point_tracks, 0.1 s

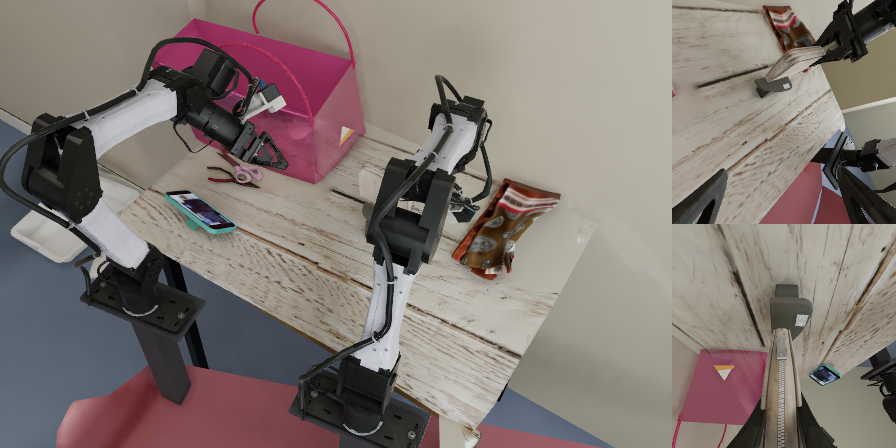R 131 -61 1252, -41 36 84, -52 66 -54, 18. L -115 -118 1215, 78 49 40, 34 21 -92, 91. Camera 1064, 1 -66 -75
0: (438.7, 164.6, 1.152)
1: (409.3, 185.7, 1.262)
2: (399.9, 198.3, 1.242)
10: (218.8, 124.7, 1.167)
11: (281.6, 164.0, 1.164)
12: (266.4, 156.6, 1.266)

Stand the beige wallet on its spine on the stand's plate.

0: (440.0, 170.9, 1.164)
1: (408.1, 194.4, 1.269)
2: (402.0, 201.4, 1.256)
10: (218.8, 124.7, 1.167)
11: (281.6, 164.1, 1.164)
12: (266.4, 156.6, 1.267)
